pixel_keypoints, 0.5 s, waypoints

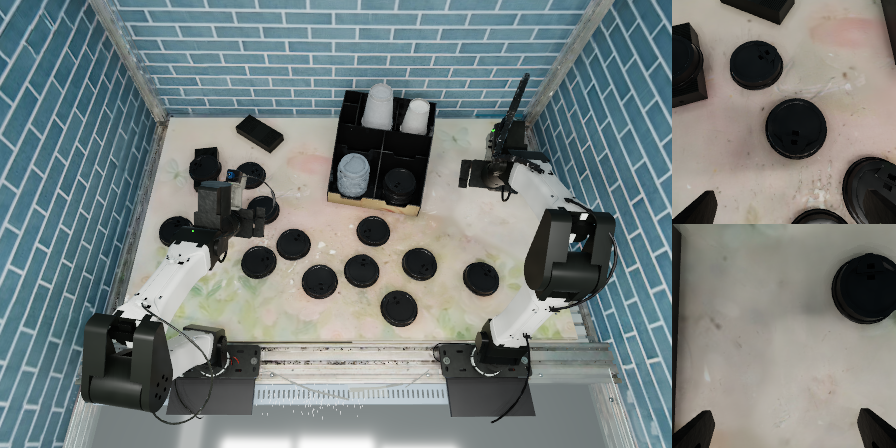R 377 -114 1003, 8 1 100, 99 13 -8, 94. L -224 -28 934, 9 -26 96, 99 13 -6, 94. Camera 936, 1 -47 -88

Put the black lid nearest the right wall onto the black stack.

R695407575653414563697419570 L389503500431488500383478500
